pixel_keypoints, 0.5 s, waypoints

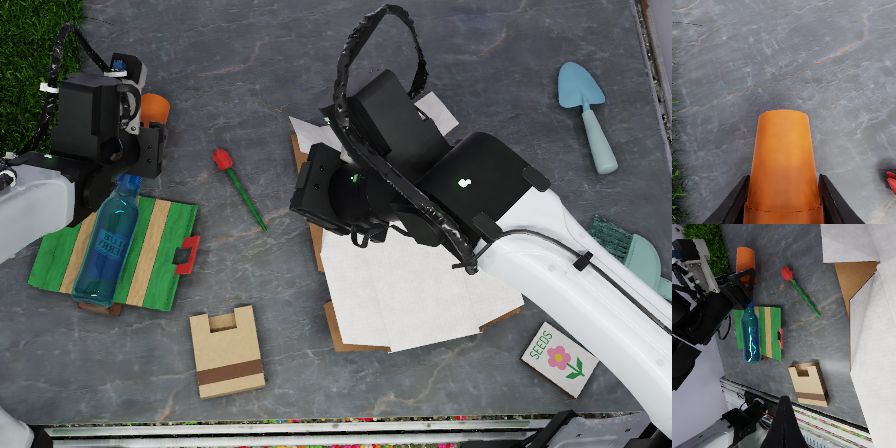R -35 -24 679, -58 5 81, 77 35 53, 0. L -266 -125 896, 8 -35 93, 98 17 -1, 51. Camera 850, 5 -36 -93

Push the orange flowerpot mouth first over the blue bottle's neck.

R538451500459461500474471500 L263435476323401478276390479
